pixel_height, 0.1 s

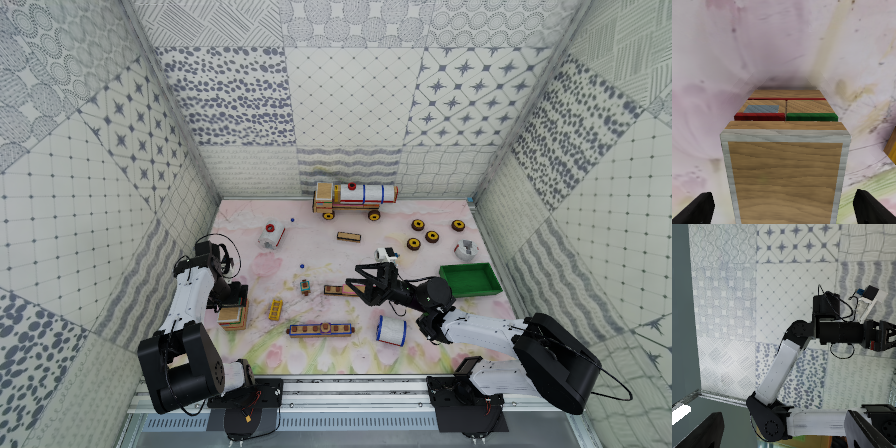R 52 609 325, -94 -26 23, -26 96 3, 74. L -323 798 331, -4 100 6, 100 3 7, 86. Camera 894, 0 78 63, 100 0 0

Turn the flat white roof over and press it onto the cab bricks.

R356276285500500500501 L228304106503500497501
